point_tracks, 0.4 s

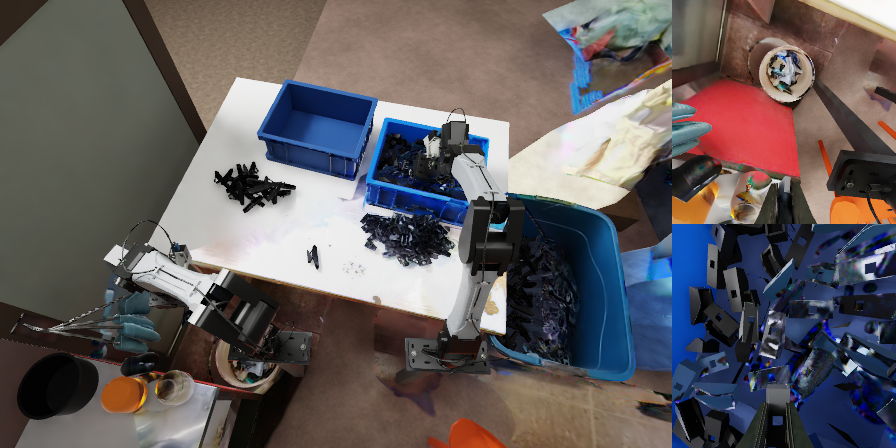R 235 -149 1050, -37 3 93, 91 21 35, 13. L -367 188 868, 1 46 89, 99 -10 4, 11. Camera 959, -1 -46 -89
0: (440.3, 167.0, 0.939)
1: (410.0, 172.9, 1.044)
2: (419.2, 175.7, 1.056)
10: (166.9, 285.2, 0.762)
11: (194.3, 299.3, 0.869)
12: (181.7, 300.7, 0.868)

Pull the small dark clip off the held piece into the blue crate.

0: (441.2, 166.5, 0.939)
1: (412.7, 172.5, 1.047)
2: (418.3, 174.1, 1.054)
10: (166.0, 285.4, 0.765)
11: (191.8, 300.5, 0.871)
12: (183.7, 301.3, 0.871)
